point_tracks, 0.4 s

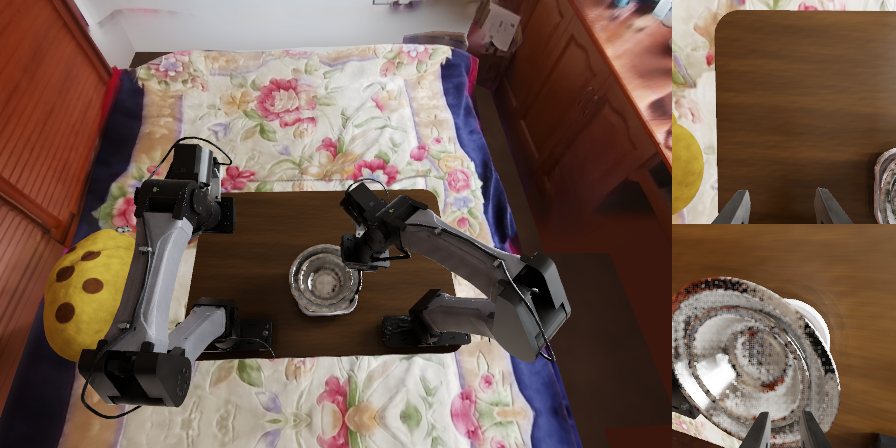R 35 94 846, -33 46 83, 94 14 30, 20. L -247 -7 786, -2 12 99, 100 -2 2, 40. Camera 890, 1 -48 -87
0: (373.4, 243.7, 0.747)
1: (343.2, 264.4, 0.840)
2: (359.6, 266.3, 0.852)
10: (200.6, 211.9, 0.667)
11: (234.2, 220.2, 0.787)
12: (205.5, 220.9, 0.785)

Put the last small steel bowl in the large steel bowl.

0: (407.4, 222.2, 0.692)
1: (379.0, 239.2, 0.801)
2: (396.7, 239.9, 0.807)
10: (200.5, 211.9, 0.667)
11: (234.5, 220.2, 0.787)
12: (205.2, 220.9, 0.785)
